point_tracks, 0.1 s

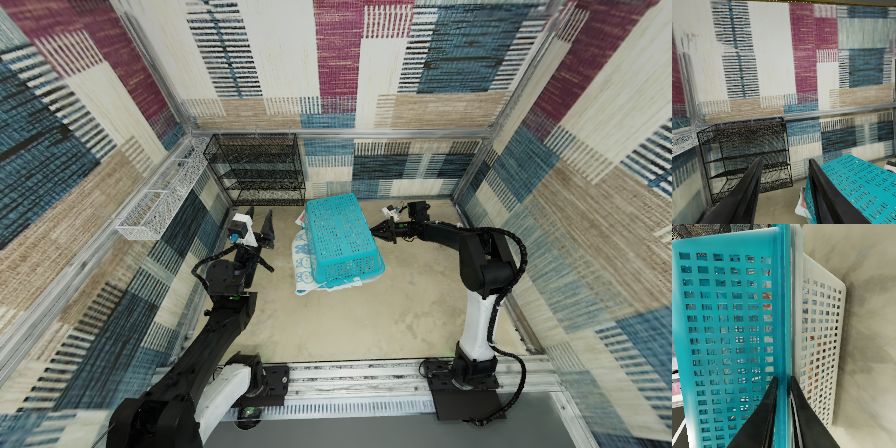R 143 32 838, -94 9 34, 33 56 76, 15. L -202 -30 573, 18 -94 29, 98 18 -1, 46. Camera 793, -1 -63 -78
0: (404.3, 229.5, 0.797)
1: (371.5, 229.7, 0.825)
2: (373.3, 234.3, 0.851)
10: (247.5, 256.8, 0.538)
11: (272.8, 215.1, 0.573)
12: (248.8, 210.6, 0.573)

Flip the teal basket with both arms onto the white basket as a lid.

0: (409.0, 229.3, 0.783)
1: (375.7, 231.3, 0.816)
2: (378.0, 235.8, 0.843)
10: (247.5, 256.8, 0.539)
11: (272.9, 215.1, 0.573)
12: (248.7, 210.6, 0.573)
